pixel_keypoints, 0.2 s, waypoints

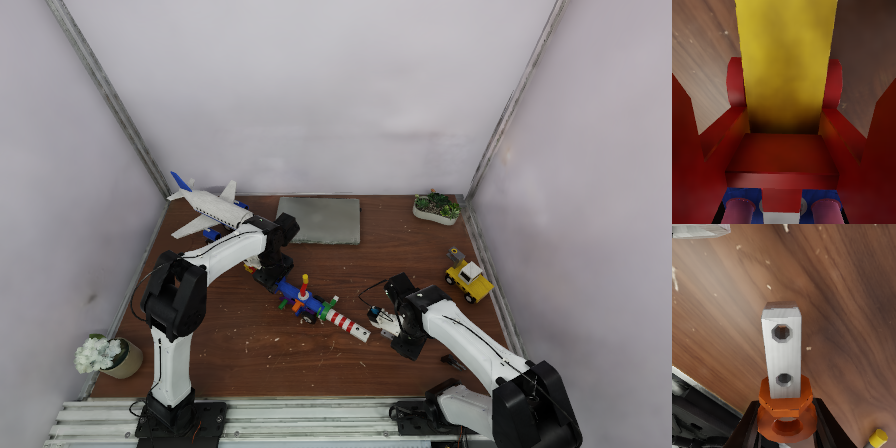R 182 314 817, 3 63 77, 55 -65 52, 36. L -172 173 934, -2 63 78, 53 -65 54, 52. Camera 896, 1 -63 -78

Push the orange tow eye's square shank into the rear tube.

R578669484565704491572683483 L436555500448577496436599504
